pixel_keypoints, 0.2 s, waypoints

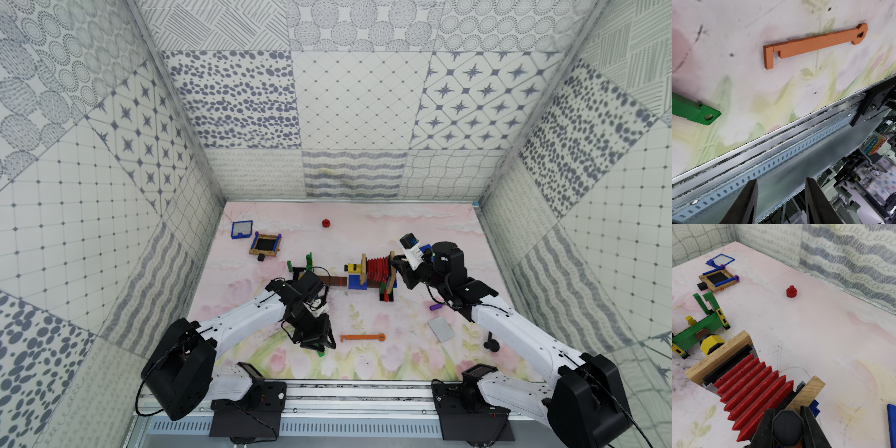R 182 111 817, -57 -19 80, 75 -52 41, 17. L -26 341 763, 52 75 40, 84 -37 -39, 34. Camera 906, 0 -62 -78

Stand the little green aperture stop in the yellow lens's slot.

R594575500558557504562552496 L465641527488676551473686520
